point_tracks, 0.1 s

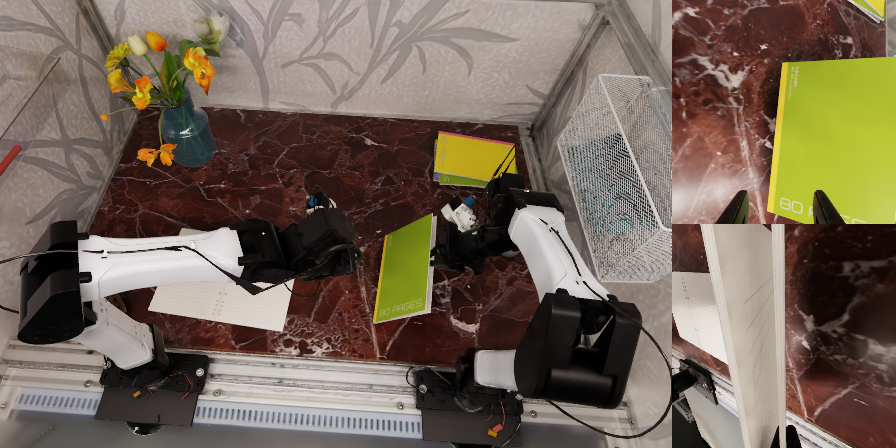R 181 72 807, -62 33 71, 76 45 46, 2. L 24 63 776, 51 4 86, 84 -23 -49, 39. Camera 860, 2 -53 -85
0: (482.4, 242.3, 0.722)
1: (424.9, 258.2, 0.802)
2: (432.4, 262.8, 0.812)
10: (313.1, 259.0, 0.673)
11: (362.3, 254.1, 0.762)
12: (335.4, 260.2, 0.791)

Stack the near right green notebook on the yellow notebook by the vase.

0: (490.7, 236.4, 0.712)
1: (431.9, 248.2, 0.796)
2: (438.3, 253.2, 0.805)
10: (293.3, 258.2, 0.670)
11: (342.4, 253.2, 0.763)
12: (315.1, 259.8, 0.790)
